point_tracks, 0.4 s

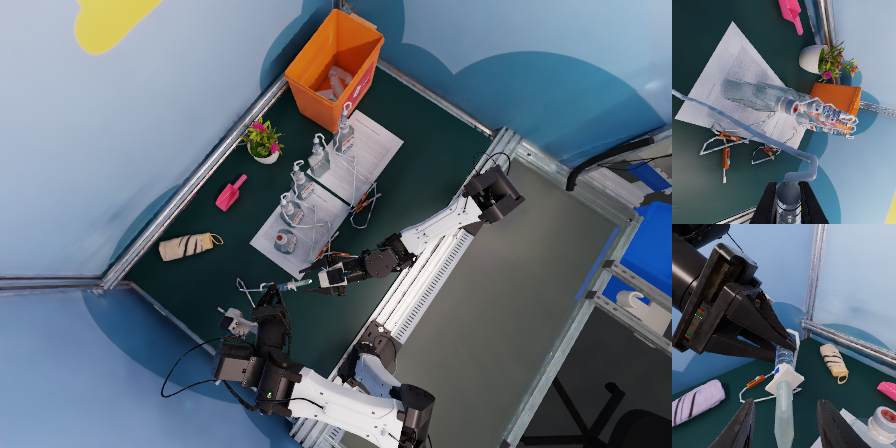R -73 140 688, -97 22 -2, -22 -96 15, 41. L -148 161 679, -7 -70 71, -13 -70 -71, 17. Camera 941, 0 -18 -98
0: (353.9, 270.2, 0.691)
1: (308.6, 293.9, 0.684)
2: (303.4, 269.0, 0.693)
10: (269.9, 340.4, 0.594)
11: (272.3, 286.7, 0.666)
12: (276.8, 294.8, 0.692)

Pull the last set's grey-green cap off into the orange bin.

0: (353.0, 270.8, 0.689)
1: (307.7, 294.6, 0.681)
2: (302.5, 270.0, 0.690)
10: (269.7, 340.2, 0.595)
11: (273.3, 288.6, 0.673)
12: (275.7, 292.9, 0.687)
